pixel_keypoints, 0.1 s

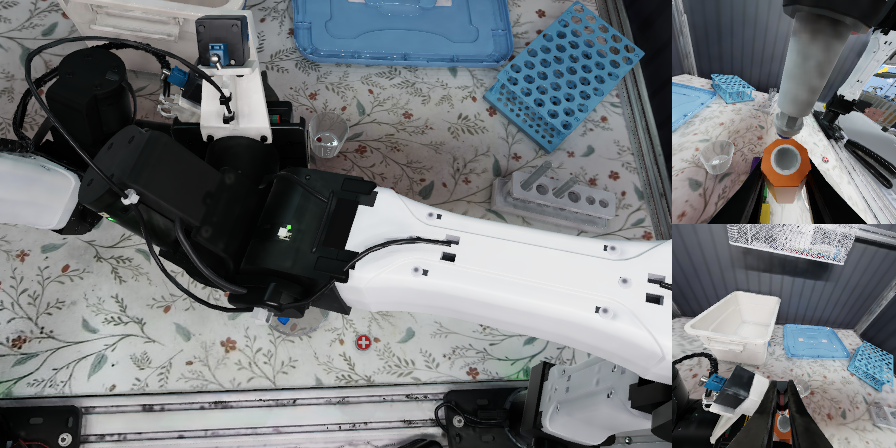R -72 -123 499, 2 -80 60, 100 0 -2, 12. L -70 -65 610, 98 12 16, 0 81 -59, 36. Camera 694, 11 -34 -93

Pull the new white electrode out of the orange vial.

R404446492411291492433292493 L322387500435421518437400483
